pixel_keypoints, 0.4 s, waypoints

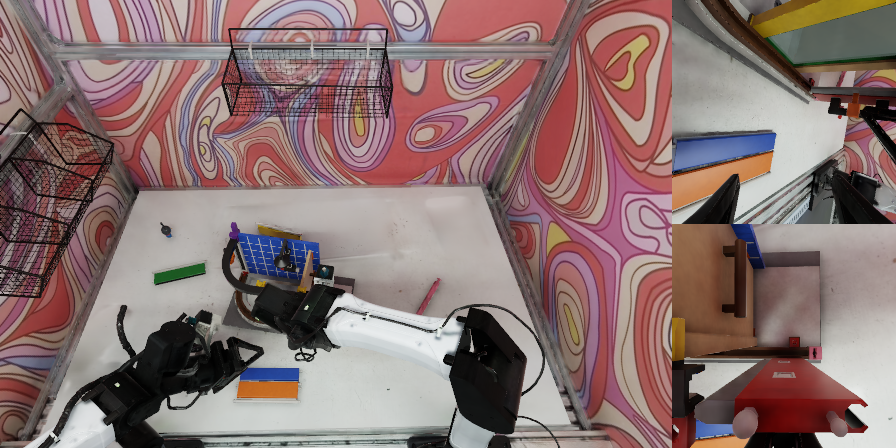R -32 209 790, 4 21 98, 99 15 -7, 11. L -177 276 769, 69 7 72, 59 -62 -51, 65. Camera 872, 0 -64 -77

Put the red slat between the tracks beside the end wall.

R479652506483643505492646506 L357721500423689503405715498
